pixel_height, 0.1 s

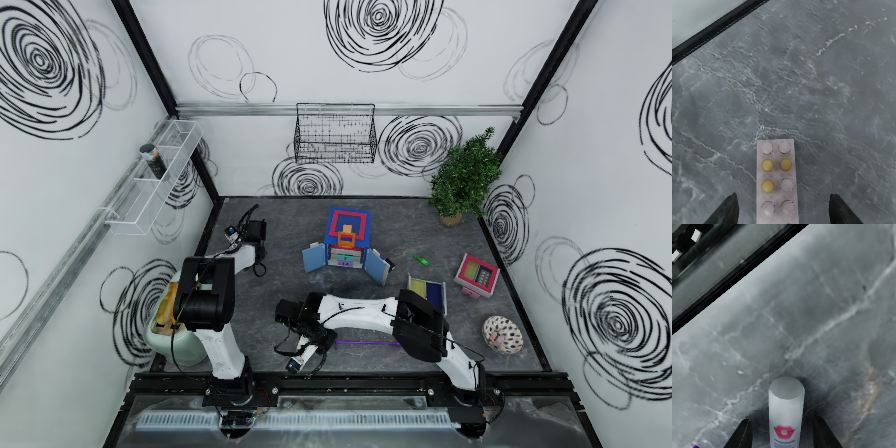R -50 873 250, 0 100 0, -80 0 59, 37. L -331 839 544, -49 77 42, 65 0 76, 52. Camera 888, 0 77 64, 100 -1 0

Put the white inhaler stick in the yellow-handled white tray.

R318343014501501500499 L243255049500500500500
